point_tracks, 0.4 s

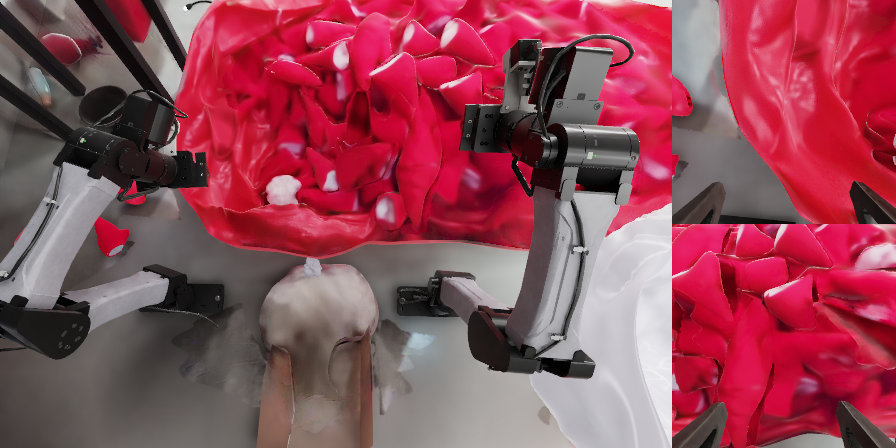R 254 -168 566, 3 -40 91, 100 1 -2, 80. L -322 -103 727, -2 -3 100, 100 -8 1, 92. Camera 854, -1 -33 -94
0: (524.6, 134.1, 0.456)
1: (459.3, 122.1, 0.567)
2: (520.6, 122.4, 0.565)
10: (155.1, 167.4, 0.607)
11: (210.4, 173.3, 0.727)
12: (157.7, 177.3, 0.726)

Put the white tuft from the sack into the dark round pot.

0: (524.5, 134.1, 0.456)
1: (459.0, 122.0, 0.567)
2: (521.0, 122.4, 0.565)
10: (229.9, 168.2, 0.619)
11: (275.4, 179.3, 0.736)
12: (224.2, 177.3, 0.742)
